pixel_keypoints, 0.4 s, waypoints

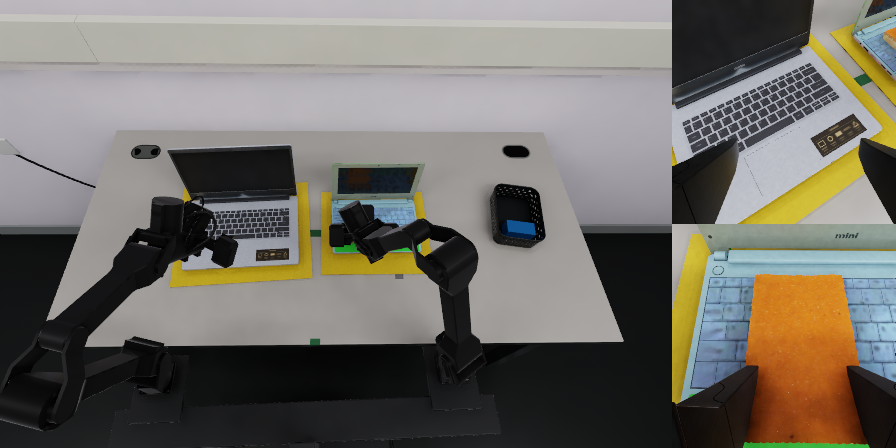R 74 20 1099, -2 -15 99, 100 -2 2, 56. L -285 21 912, 30 -18 94, 90 39 -21, 79. Camera 1000, 2 -50 -86

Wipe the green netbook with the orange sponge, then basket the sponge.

R507524500494512499516511500 L348531501400526500364501501
